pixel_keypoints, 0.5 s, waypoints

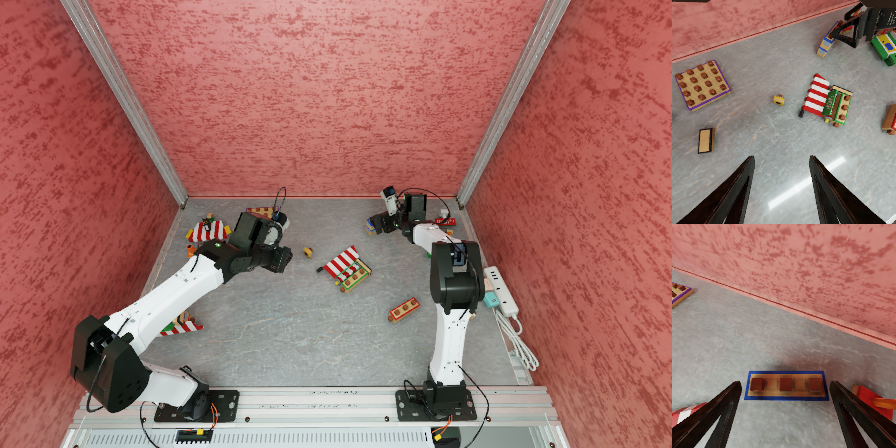R 168 -31 1068, -41 -20 89, 88 -36 33, 91. L -155 82 834, 31 6 95, 90 32 -31, 57. Camera 893, 1 -63 -77

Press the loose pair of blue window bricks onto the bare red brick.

R564497512530495510558478512 L422546500458552498433536502
